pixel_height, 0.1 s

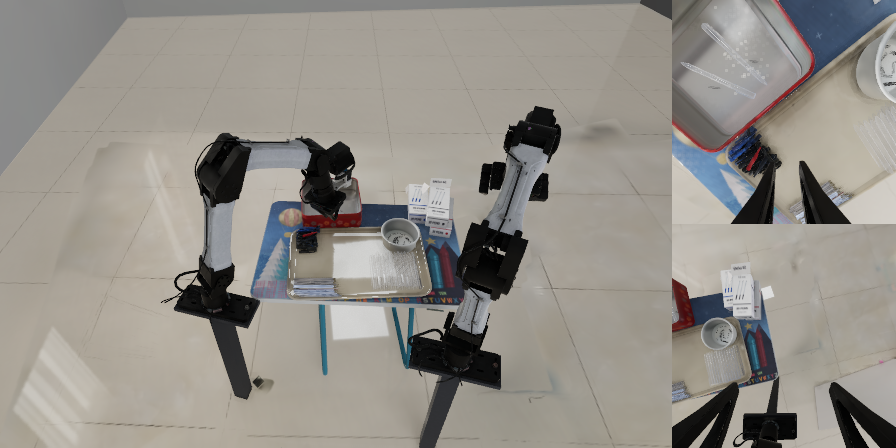R 398 641 796, 14 87 46, 97 -2 -26, 95. L -17 846 951, 16 97 17, 81 -4 -58, 25. Camera 953, 0 68 73, 100 0 0

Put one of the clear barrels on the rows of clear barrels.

R508193311 L330209105499481502501
